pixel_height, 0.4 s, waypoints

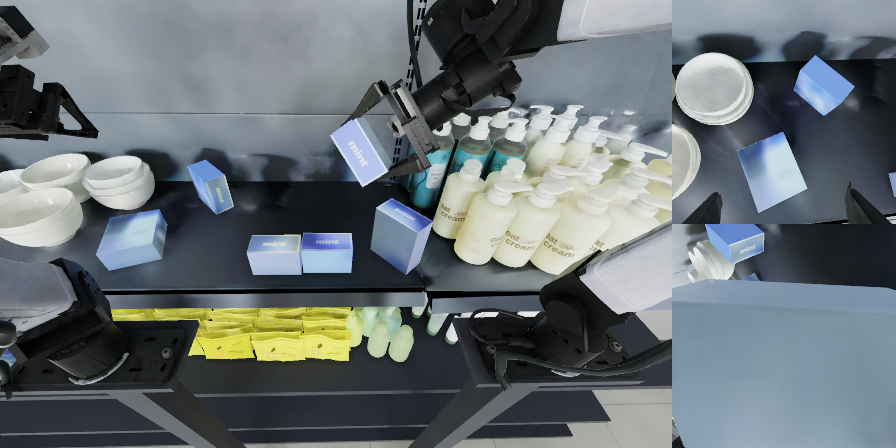R 45 185 374, -79 61 -2, 57 73 -37, 84. L -380 163 372, 9 75 66, 100 -7 -6, 71. Camera 404, 1 66 75, 100 -1 0

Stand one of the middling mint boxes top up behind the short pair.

R365160207489501501495 L101137229505530525501
